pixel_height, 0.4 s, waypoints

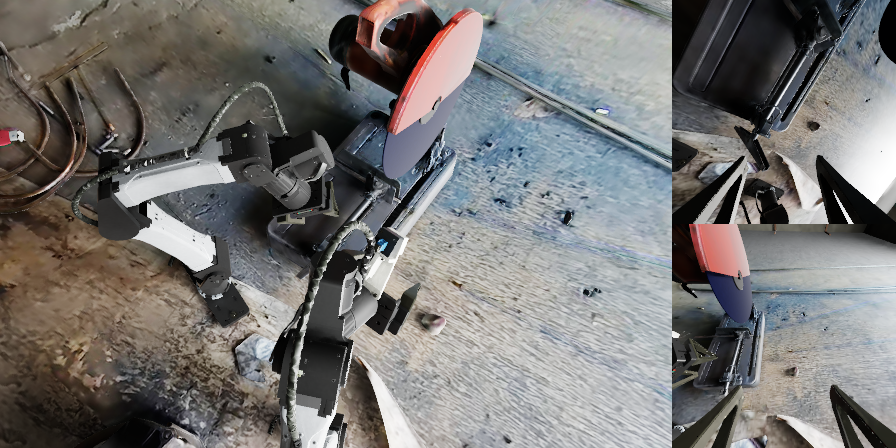R 82 778 381, 56 47 68, 78 -3 -62, 85. L -34 939 585, 41 91 9, 91 -41 -2, 70. Camera 1169, 0 86 52, 100 0 0

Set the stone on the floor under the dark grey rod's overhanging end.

R411296362492511504505 L320232235503521501507
